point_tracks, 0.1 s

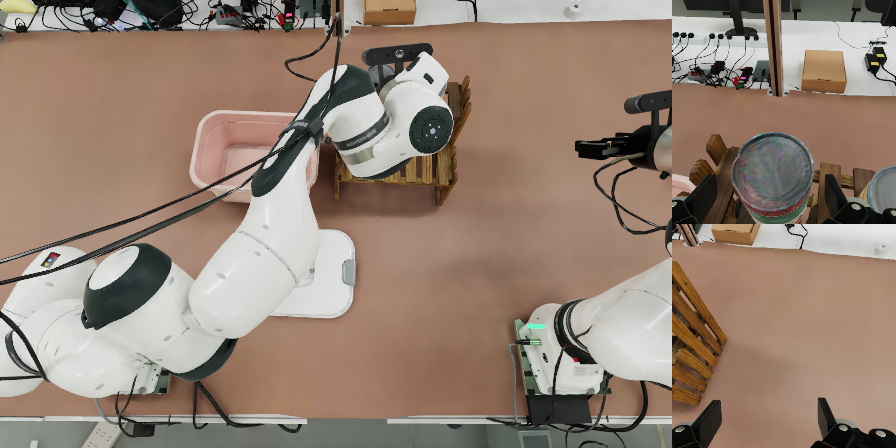R 524 -165 806, -10 -26 96, 98 -19 5, 82. L 97 -308 878, -11 -50 86, 99 -13 6, 90. Camera 1063, -1 -33 -94
0: (647.2, 146.6, 0.691)
1: (572.5, 146.5, 0.804)
2: (620.8, 137.5, 0.809)
10: (393.1, 95.3, 0.775)
11: (404.7, 80.5, 0.881)
12: (355.4, 86.0, 0.875)

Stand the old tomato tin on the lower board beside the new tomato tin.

0: (647.4, 146.6, 0.691)
1: (572.7, 146.4, 0.804)
2: (621.0, 137.4, 0.809)
10: (390.1, 92.2, 0.798)
11: (403.8, 79.8, 0.905)
12: (355.5, 84.8, 0.902)
